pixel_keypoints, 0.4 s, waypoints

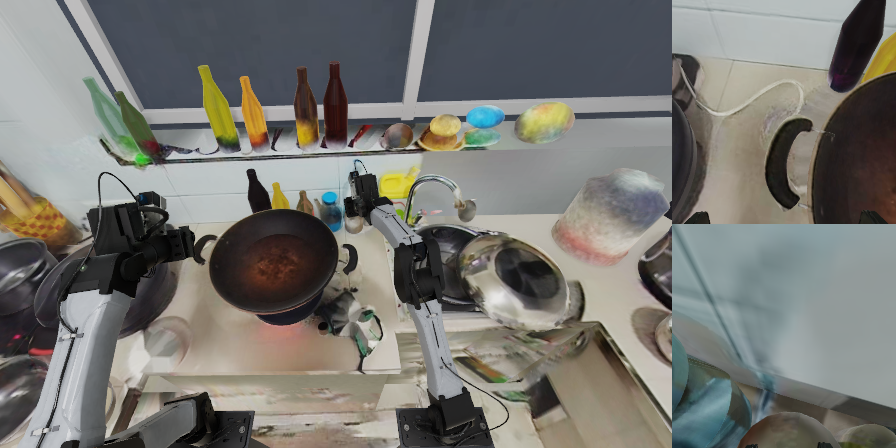R 65 -73 1017, -20 -12 97, 96 -22 17, 28. L -374 35 652, -11 -17 98, 99 -15 9, 70. Camera 812, -3 -69 -72

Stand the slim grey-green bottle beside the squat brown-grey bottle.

R527472499507472497527466502 L314543500363518501320528499
